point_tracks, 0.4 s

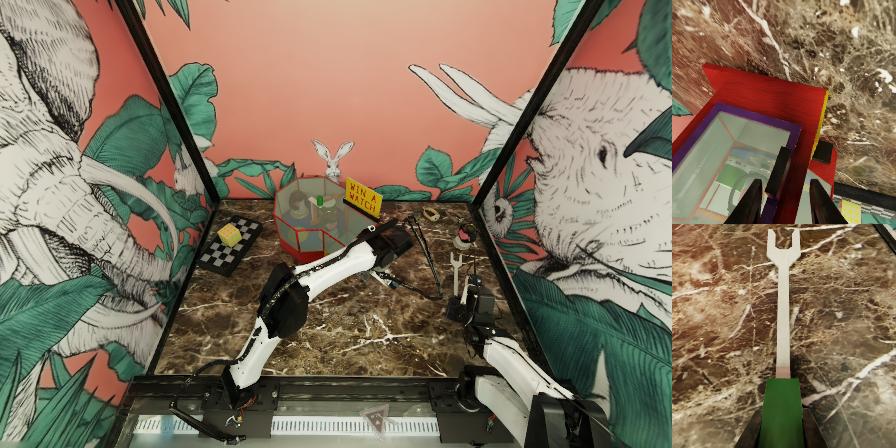R 398 254 880, 20 -9 98, 95 24 -17, 24. L 75 117 859, -18 15 97, -62 75 -23, 31. Camera 874, 1 -65 -76
0: (469.6, 318.5, 0.763)
1: (452.2, 300.6, 0.884)
2: (466.3, 304.6, 0.876)
10: (371.4, 260.5, 0.743)
11: (354.8, 267.6, 0.853)
12: (364.6, 254.9, 0.865)

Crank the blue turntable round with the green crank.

0: (470.6, 314.0, 0.768)
1: (459.2, 297.2, 0.885)
2: (465.6, 299.3, 0.881)
10: (370.5, 247.4, 0.686)
11: (361.7, 259.2, 0.799)
12: (367.5, 244.6, 0.808)
